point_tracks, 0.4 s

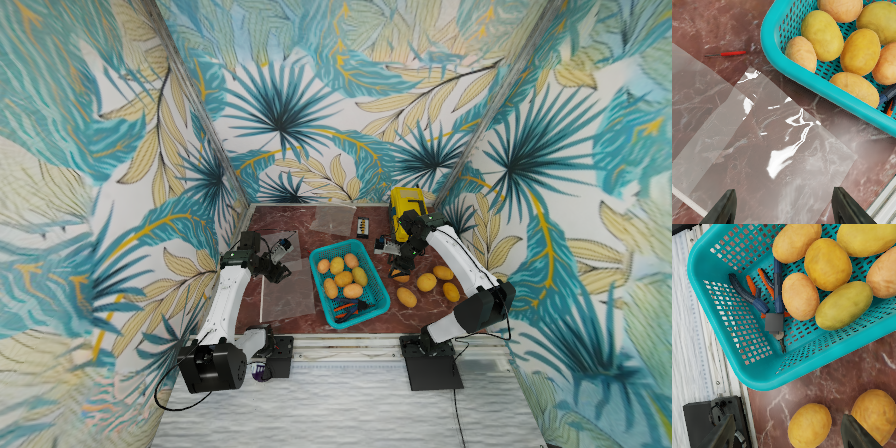R 201 165 735, -44 70 56, 17 -55 82, 63. L -202 173 770, 41 28 87, 74 46 -50, 57. Camera 905, 2 -62 -78
0: (411.7, 248.3, 0.668)
1: (391.1, 277.4, 0.701)
2: (389.8, 260.8, 0.769)
10: (261.0, 265.8, 0.666)
11: (290.1, 274.6, 0.751)
12: (278.0, 263.1, 0.789)

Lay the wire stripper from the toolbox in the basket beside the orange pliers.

0: (411.6, 248.2, 0.668)
1: (391.0, 277.3, 0.702)
2: (390.0, 260.5, 0.770)
